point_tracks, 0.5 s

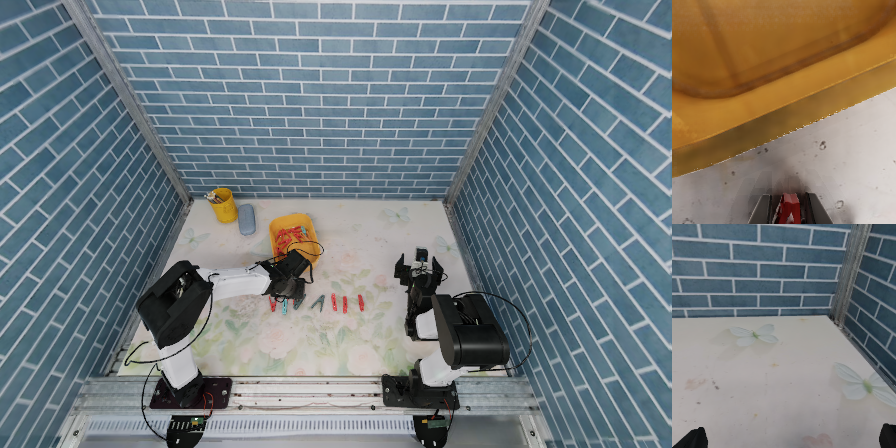R 265 113 890, 21 -65 73, 97 9 -20, 92. L -142 226 935, 9 33 94, 99 5 -12, 19. Camera 879, 1 -64 -77
0: (417.9, 289.6, 0.803)
1: (400.1, 256.9, 0.901)
2: (436.0, 261.0, 0.878)
10: (284.9, 286.0, 0.823)
11: (299.9, 290.9, 0.933)
12: (288.7, 289.9, 0.937)

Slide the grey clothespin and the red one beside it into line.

0: (417.9, 289.6, 0.802)
1: (400.1, 256.9, 0.901)
2: (436.0, 261.1, 0.878)
10: (288.0, 286.9, 0.814)
11: (300.1, 291.7, 0.925)
12: (294.3, 291.2, 0.928)
